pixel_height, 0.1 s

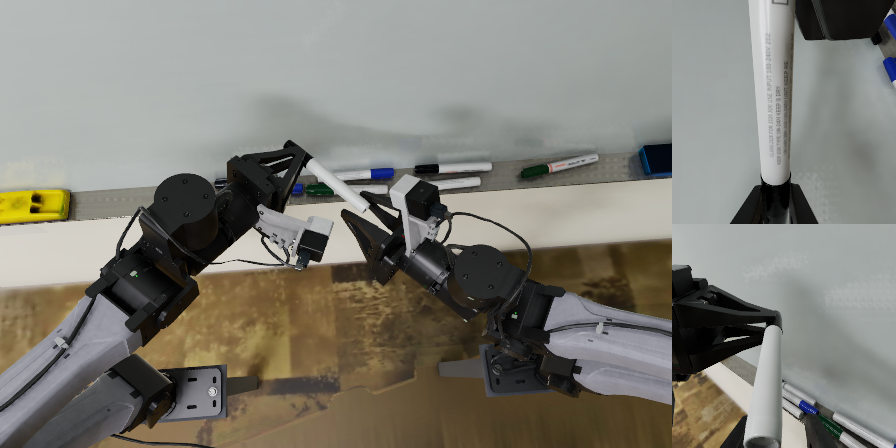R 24 591 203, -75 9 66, 66 24 71, 35. L -59 567 259, 63 28 72, -18 96 -21, 18. Camera 811, -1 96 29, 100 1 0

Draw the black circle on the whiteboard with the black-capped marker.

R347193241505499508499 L295162241499500501482
